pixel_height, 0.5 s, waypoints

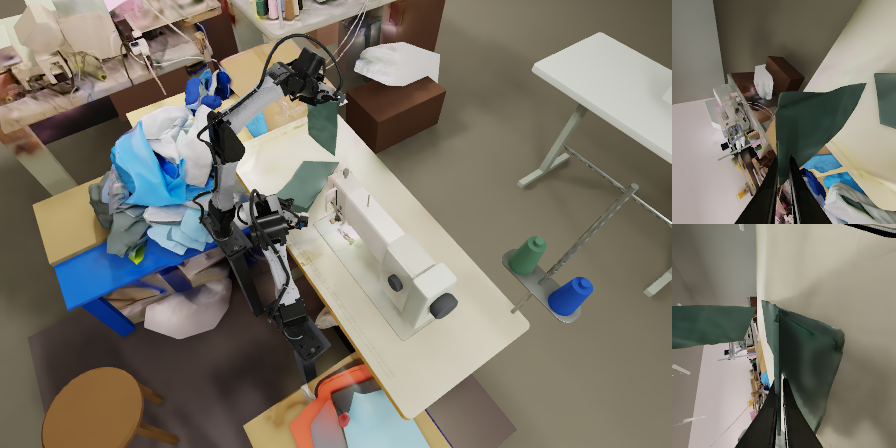R -163 1157 879, 43 36 83, -15 93 -33, 3. L -49 865 1126, 33 66 68, -29 75 -59, 10. Camera 1197, 0 83 56, 100 0 0

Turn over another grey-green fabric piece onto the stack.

R291202040500500500497 L321091332500500500490
